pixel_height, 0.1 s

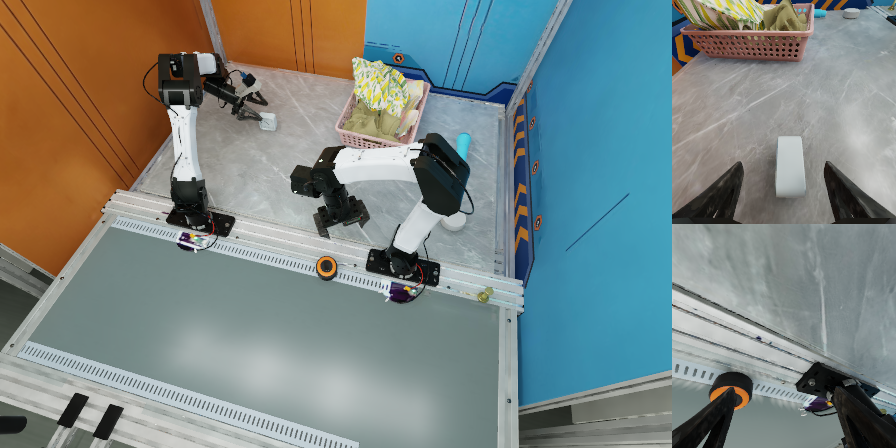R 19 812 504, 16 99 -3, 94 -15 30, 89. L -261 817 996, 86 49 -12, -16 4 -99, 74. Camera 888, 0 84 54, 100 0 0

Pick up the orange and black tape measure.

R340238089486527501501 L260107092492498500501
